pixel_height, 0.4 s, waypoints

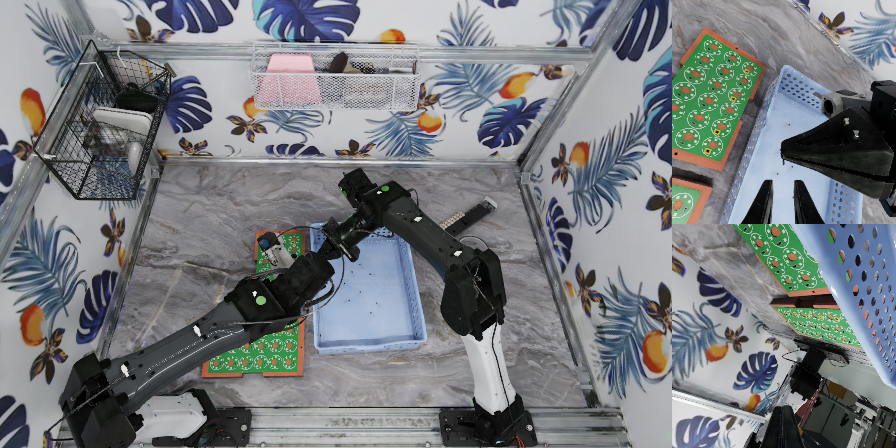R -31 801 430, -75 57 -34, 64 51 -57, 2. L -50 768 388, 13 67 73, 81 -49 32, 16. Camera 981, 2 84 55, 100 -2 0

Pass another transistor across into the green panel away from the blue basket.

R315259180501500500498 L307270199503499497501
